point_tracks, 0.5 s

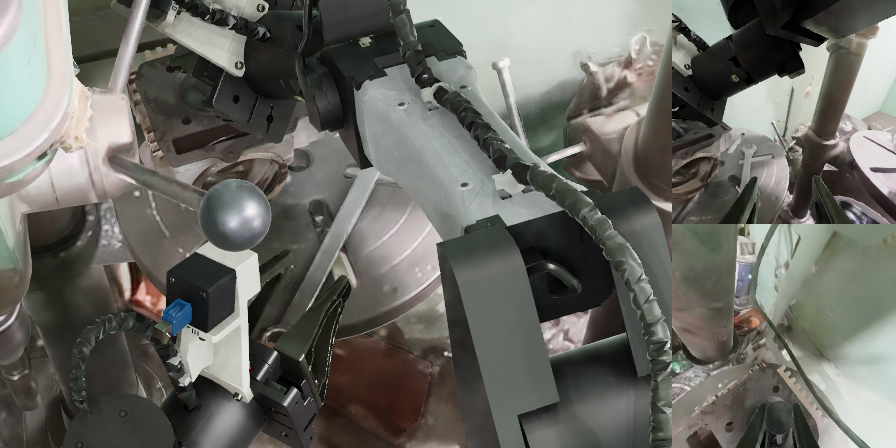R -99 -119 989, -67 -11 73, 34 -93 16, 19. L -17 36 881, 53 -74 40, 83 36 -43, 40. Camera 1386, -1 -52 -86
0: (306.4, 56.8, 0.901)
1: (182.4, 77.3, 0.986)
2: (202.1, 26.4, 0.992)
10: (196.0, 439.5, 0.832)
11: (348.2, 301.7, 0.868)
12: (268.9, 264.8, 0.893)

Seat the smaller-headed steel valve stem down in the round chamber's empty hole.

0: (307.8, 57.2, 0.899)
1: (187.2, 66.0, 0.985)
2: (197.6, 39.8, 0.988)
10: (195.8, 439.5, 0.832)
11: (348.6, 302.1, 0.868)
12: (268.5, 264.7, 0.894)
